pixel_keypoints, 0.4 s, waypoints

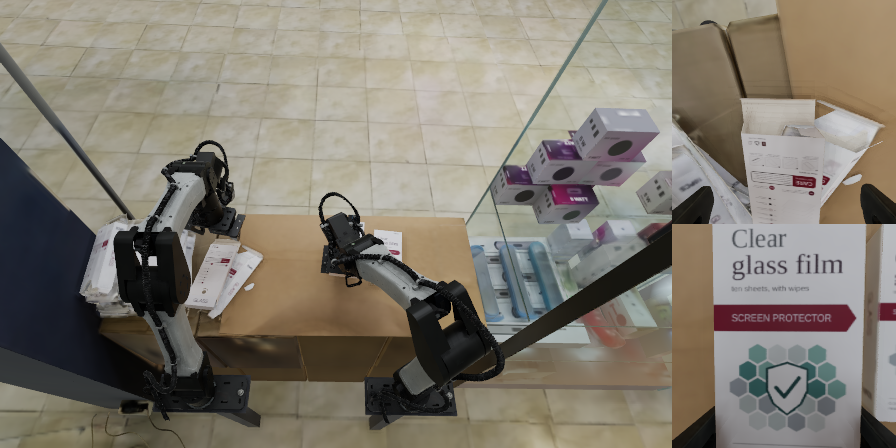R 27 103 966, -5 16 99, 99 12 3, 81. L -305 26 974, -4 53 85, 98 17 -6, 92. Camera 943, 2 -54 -84

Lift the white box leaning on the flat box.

R515554505494556506529563504 L374482513406526511364514509
